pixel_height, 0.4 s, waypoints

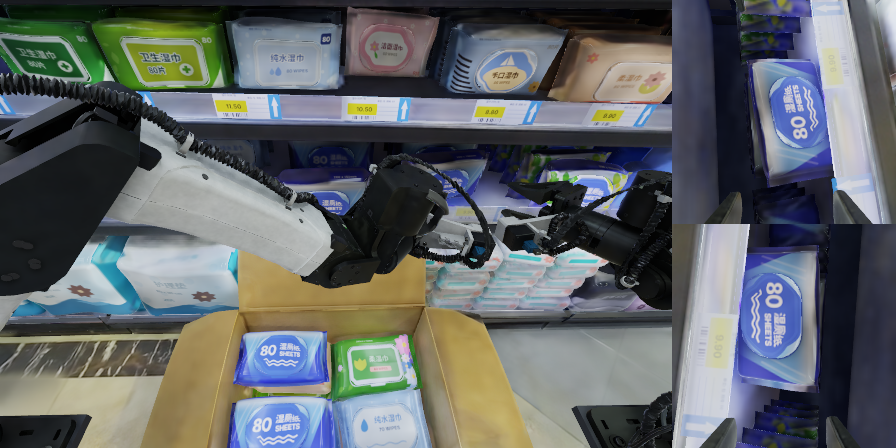R 310 347 419, -51 21 83, -7 -98 21, 50. L 156 331 392, 56 26 79, -12 97 -23, 51. Camera 431, 0 70 72, 100 -1 0

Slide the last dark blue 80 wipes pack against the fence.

R527198088502508496499 L411197092500481506499
